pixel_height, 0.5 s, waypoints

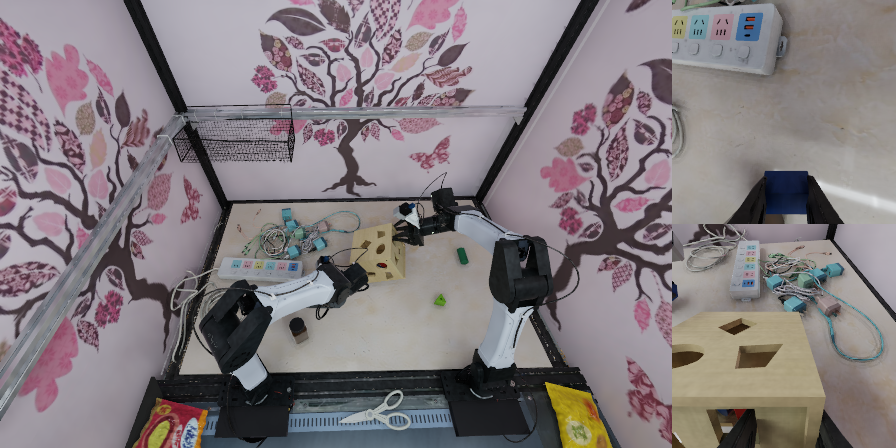R 188 713 566, -86 50 14, 16 -1 99, 40. L -72 787 377, -35 84 40, 94 33 12, 28. Camera 884, -1 76 65, 100 1 0

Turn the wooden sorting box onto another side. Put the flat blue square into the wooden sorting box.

R391235211506480458460 L302285117527475499472
